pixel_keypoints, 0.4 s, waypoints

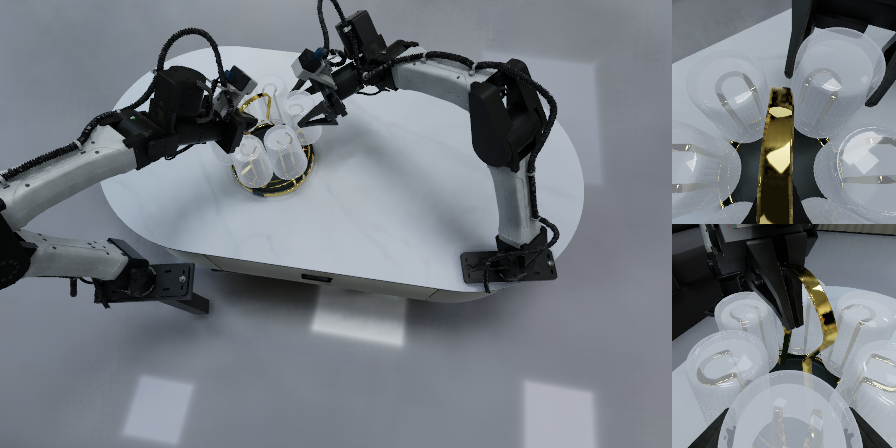R -79 -238 813, -88 43 21, -34 -87 37, 69. L -174 -211 801, 57 -28 77, 69 67 -26, 6. Camera 854, -2 -35 -94

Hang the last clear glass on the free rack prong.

R511297526469367525454311529 L367357502419353504413344501
